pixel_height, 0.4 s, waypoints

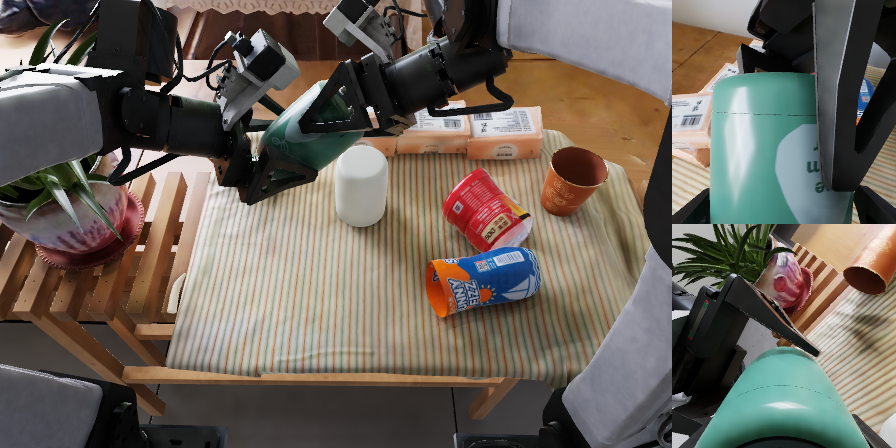R -17 364 402, -87 49 -3, 37 69 62, 79. L -53 383 390, 84 48 26, 31 -1 -95, 91. Camera 562, -1 81 59, 100 2 0

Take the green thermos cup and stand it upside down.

R333140184503502482494 L231089276500501500501
